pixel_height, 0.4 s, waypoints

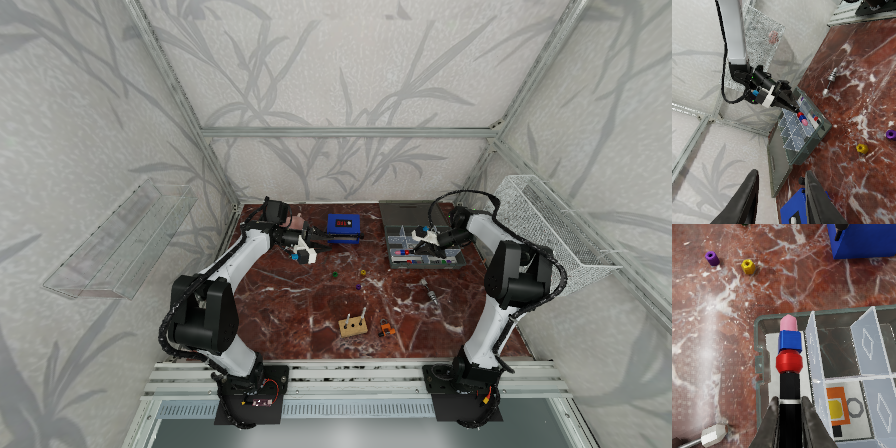R 305 701 438, -68 73 6, 9 0 100, 14. L -25 554 376, 98 21 -4, -20 86 -47, 32. Camera 798, -1 77 63, 100 1 0

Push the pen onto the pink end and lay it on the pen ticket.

R416254078499501496486 L329243244500500500501
